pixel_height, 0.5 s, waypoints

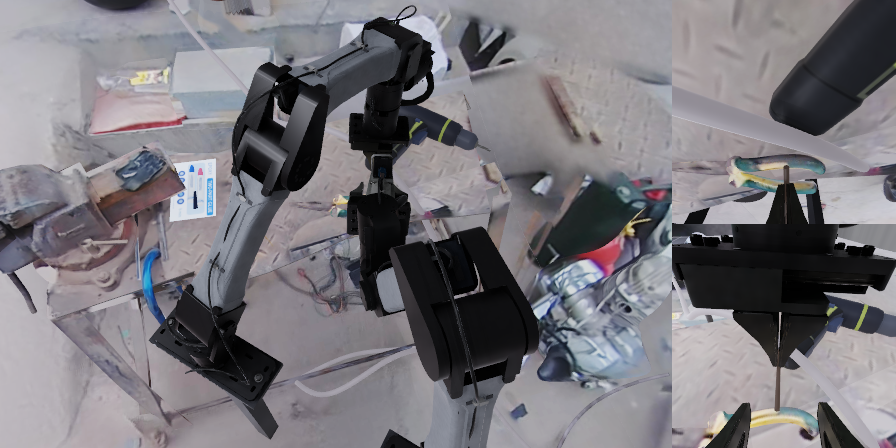R 73 695 504, 5 29 96, 100 -1 -4, 49. L 69 700 565, -5 99 -11, 100 4 -4, 3. Camera 771, 0 85 53, 100 0 0

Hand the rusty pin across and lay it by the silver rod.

R374182065501500500499 L375159080503500498497
